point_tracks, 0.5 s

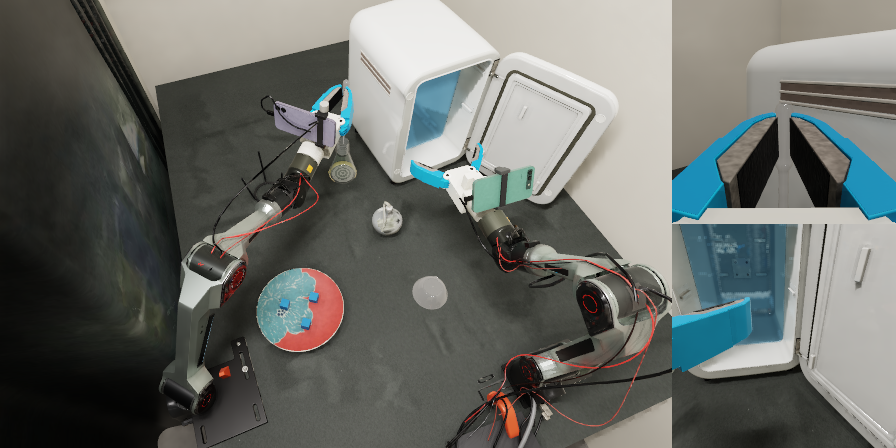R 258 -169 972, -31 -73 61, 95 -26 16, 157. L 19 -326 998, 40 -85 33, 91 33 -26, 8. Camera 962, -2 -54 -84
0: (467.4, 187.7, 0.899)
1: (408.7, 163.0, 0.958)
2: (475.1, 145.7, 0.986)
10: (323.7, 130.2, 0.957)
11: (348.8, 94.3, 0.994)
12: (338.5, 91.6, 1.001)

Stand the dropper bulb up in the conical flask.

0: (467.4, 187.6, 0.898)
1: (408.7, 163.0, 0.957)
2: (475.1, 145.6, 0.986)
10: (322.2, 155.9, 1.015)
11: (344.8, 120.7, 1.052)
12: (337.1, 118.5, 1.058)
